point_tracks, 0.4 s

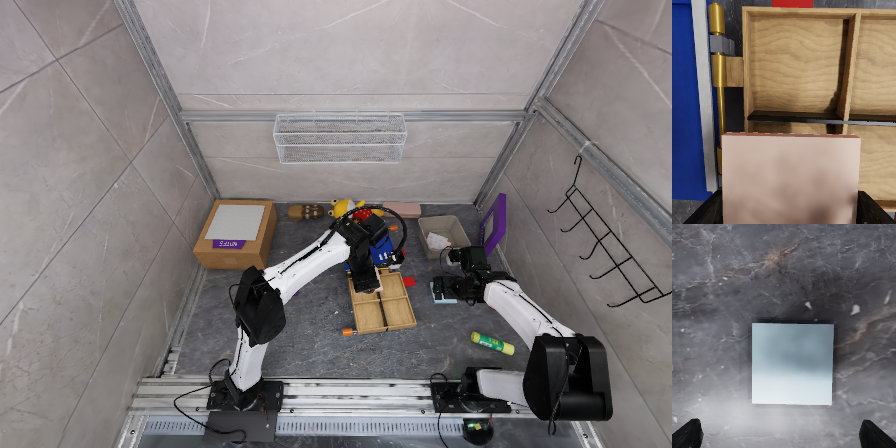R 365 212 879, -1 30 95, 100 0 1, 92. L 90 161 809, 25 58 78, 16 77 -62, 76. Camera 892, 0 -65 -76
0: (466.8, 286.9, 0.764)
1: (432.0, 289.9, 0.878)
2: (466.8, 290.0, 0.879)
10: (358.9, 258.8, 0.716)
11: (370.1, 293.3, 0.779)
12: (362.7, 264.6, 0.838)

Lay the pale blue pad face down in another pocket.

0: (466.2, 287.4, 0.770)
1: (432.3, 290.8, 0.885)
2: (467.3, 290.8, 0.884)
10: (357.7, 260.0, 0.715)
11: (365.6, 288.7, 0.790)
12: (361.7, 272.4, 0.824)
